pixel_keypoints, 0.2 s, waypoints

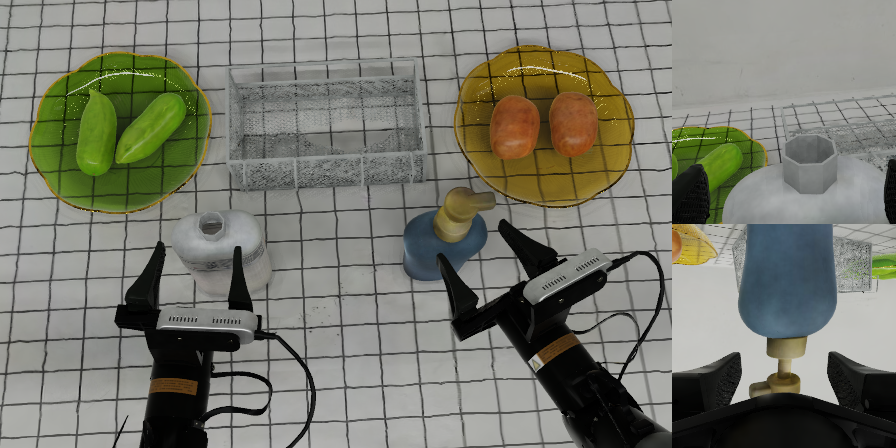R 154 26 809, -48 -76 44, -87 45 -18, 74. L -143 35 773, 6 -89 44, 100 8 1, 74. Camera 943, 0 -34 -94

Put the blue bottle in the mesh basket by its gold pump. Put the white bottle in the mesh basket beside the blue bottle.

R674617531650458524577516525 L357651528421499526331488530
